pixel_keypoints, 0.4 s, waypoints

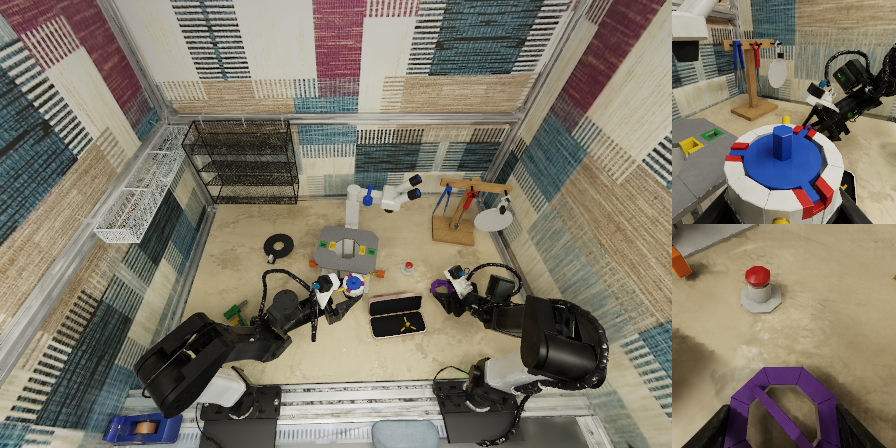R 349 213 920, -46 -16 87, 82 -45 35, 66. L 39 176 754, 89 -35 28, 45 69 -57, 56. Camera 884, -1 -63 -77

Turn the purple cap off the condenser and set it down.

R639625505595615502618589508 L473627500520614503509583497
